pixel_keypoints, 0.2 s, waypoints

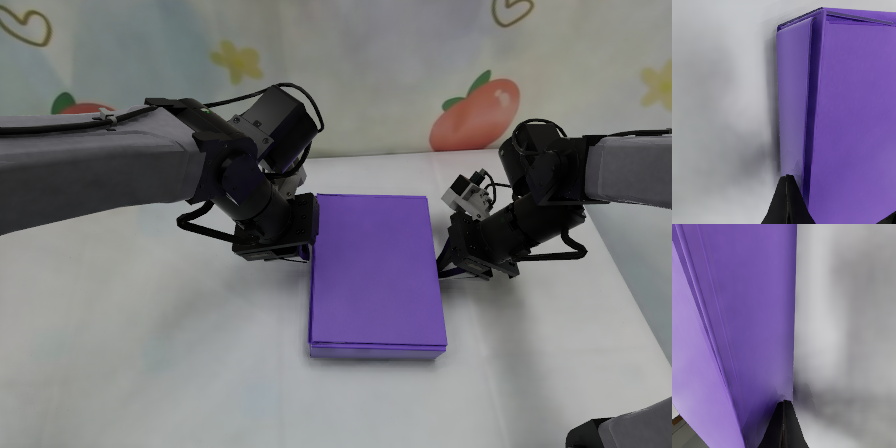R 143 66 573, -57 48 67, 82 31 48, 0. L -44 40 550, 34 47 81, 94 -15 -30, 0. Camera 541, 6 -53 -85

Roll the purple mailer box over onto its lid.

R671506479589559480598564482 L442482516493549503480552505
